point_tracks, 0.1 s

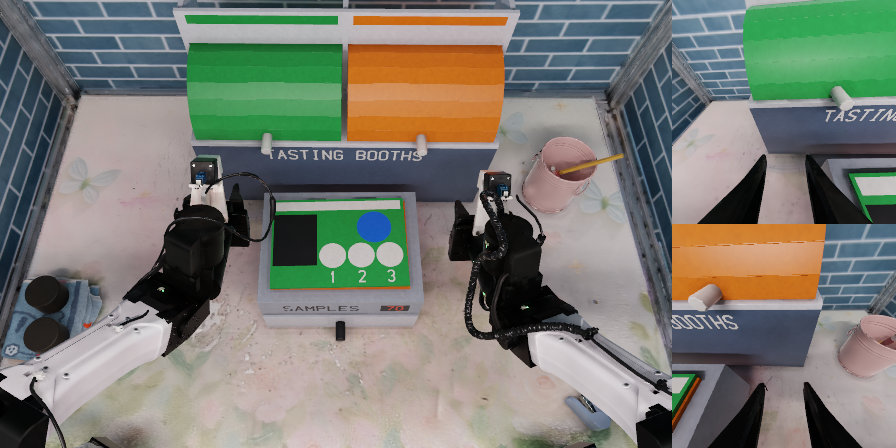R 214 -27 821, -4 -64 77, 100 -3 3, 40. L -176 -51 804, 0 -69 72, 100 3 2, 40. Camera 867, -1 -45 -89
0: (492.7, 259.5, 0.728)
1: (453.0, 207.6, 0.820)
2: (490.8, 206.5, 0.822)
10: (208.5, 247.1, 0.718)
11: (241.9, 191.5, 0.805)
12: (202.6, 190.4, 0.804)

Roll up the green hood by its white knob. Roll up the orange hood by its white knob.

0: (471.4, 245.8, 0.705)
1: (437.6, 189.3, 0.793)
2: (476.7, 189.8, 0.793)
10: (232.3, 236.2, 0.702)
11: (263.5, 179.3, 0.787)
12: (223.5, 178.9, 0.786)
